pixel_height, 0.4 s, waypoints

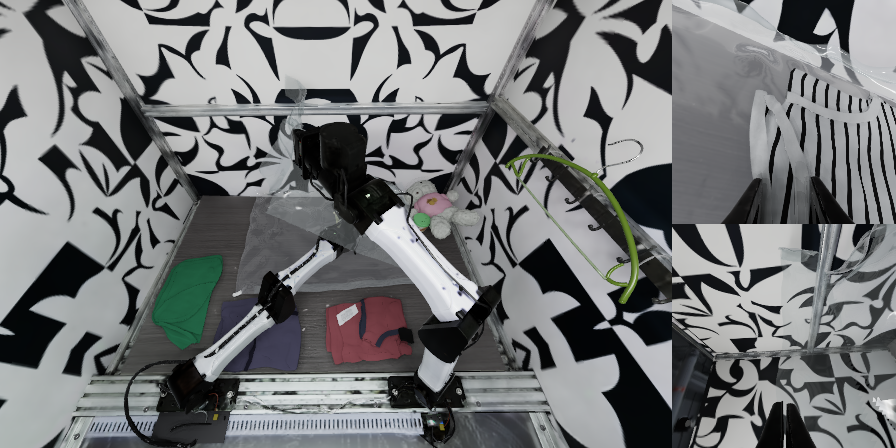R -81 292 485, -52 -1 86, -7 100 -3, 1. L 48 768 619, 3 55 84, 92 -35 19, 34. Camera 801, 0 78 63, 100 0 0

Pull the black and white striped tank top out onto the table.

R298135510500500500499 L346227013497500502496
